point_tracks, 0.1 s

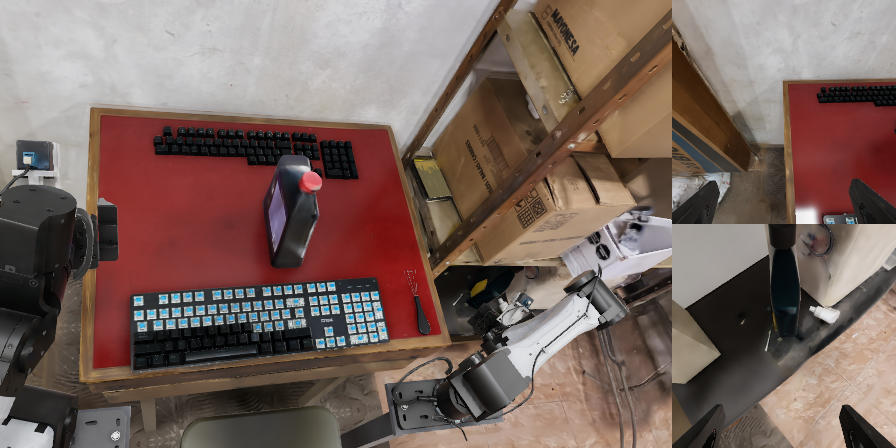R 405 247 1328, 17 -18 97, 79 61 -3, 83. L -336 -21 622, -30 -50 82, 94 0 34, 94. Camera 1325, 29 -48 -83
0: (499.9, 338.3, 1.212)
1: (477.4, 307.8, 1.329)
2: (509.3, 332.3, 1.327)
10: (40.3, 262.1, 0.524)
11: (108.7, 207.0, 0.641)
12: (2.4, 206.3, 0.603)

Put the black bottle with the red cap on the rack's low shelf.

0: (518.7, 329.8, 1.120)
1: (493.5, 301.1, 1.243)
2: (529.7, 330.8, 1.231)
10: (40.2, 262.1, 0.524)
11: (109.1, 207.1, 0.641)
12: (2.0, 206.3, 0.602)
